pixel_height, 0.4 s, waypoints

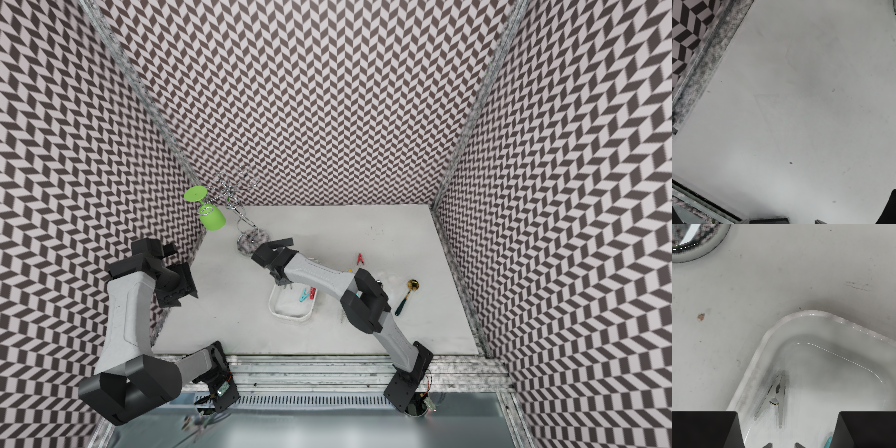R -188 794 395, -13 85 50, 97 1 24, 16. L -476 705 288, -15 95 26, 86 0 50, 48. Camera 881, -1 77 64, 100 2 0

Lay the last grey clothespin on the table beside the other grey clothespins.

R289283076499499499501 L188300175500501500499
